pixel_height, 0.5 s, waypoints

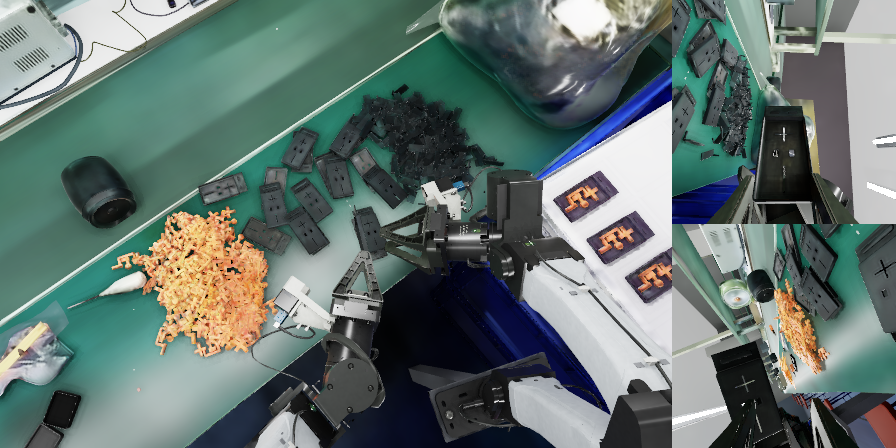R 81 643 161, -93 34 11, 29 90 -33, 41. L 38 618 119, 17 9 98, -3 -99 10, 41. Camera 779, 0 96 28, 100 0 0

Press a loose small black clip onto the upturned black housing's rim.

R410218128504517438485 L348281112501518560489
